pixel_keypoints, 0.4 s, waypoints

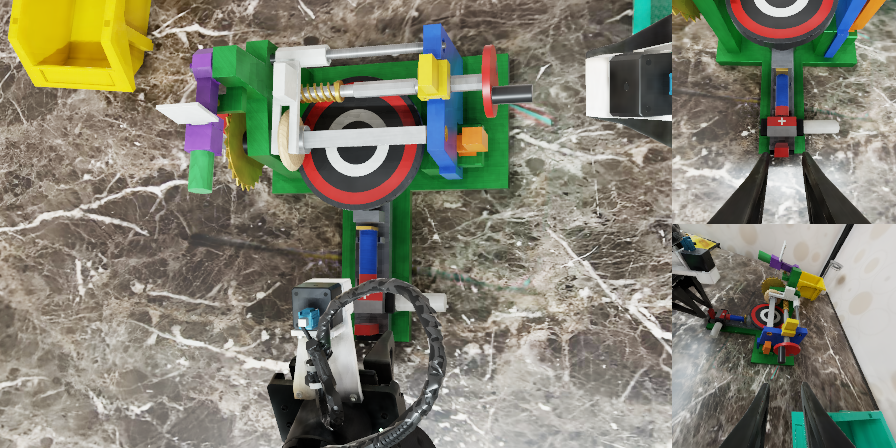R 178 -91 498, -67 -9 74, -7 -98 -18, 33. L 25 105 657, 28 -51 81, 94 0 -33, 35. Camera 692, -32 -7 -95

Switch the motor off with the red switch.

R911275500772357501772223499 L485836503558682503492677503
